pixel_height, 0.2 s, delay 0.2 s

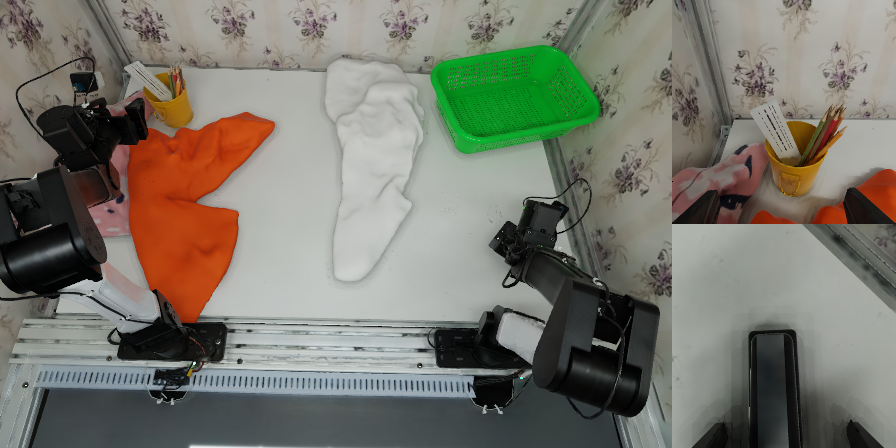R 420 821 361, 41 81 43, 75 -2 -66, 71. L -431 642 601, 2 19 98, 100 -1 -2, 73. Camera 839, 1 89 45, 100 -1 0

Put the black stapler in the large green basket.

R523244020504497499438 L123101190501496495499
